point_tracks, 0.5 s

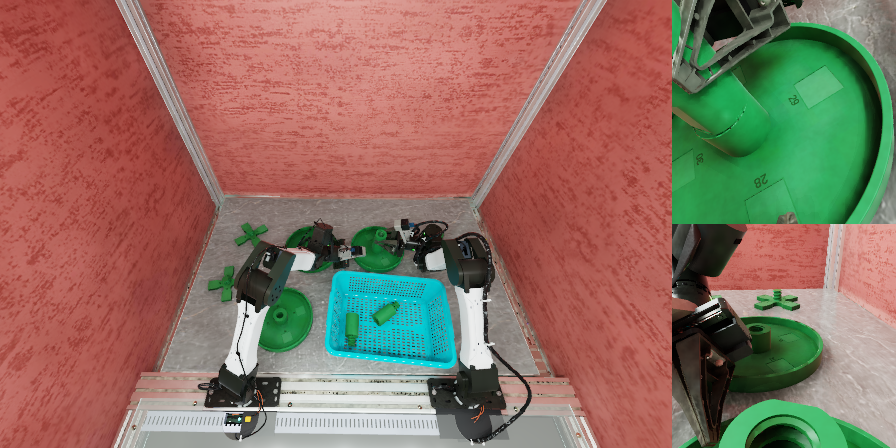R 158 51 987, -98 -15 10, 18 -78 60, 40. L 81 117 995, 86 12 50, 2 97 -26, 1. Camera 878, 0 -63 -77
0: (412.1, 243.0, 0.976)
1: (378.3, 244.6, 0.969)
2: (379.6, 231.4, 1.005)
10: (329.8, 253.6, 0.935)
11: (358.1, 258.5, 0.992)
12: (357.9, 252.9, 0.998)

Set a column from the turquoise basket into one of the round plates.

0: (412.0, 244.0, 0.979)
1: (378.2, 247.5, 0.967)
2: (379.7, 231.1, 1.014)
10: (329.2, 255.6, 0.940)
11: (356.9, 261.2, 0.999)
12: (356.7, 255.6, 1.005)
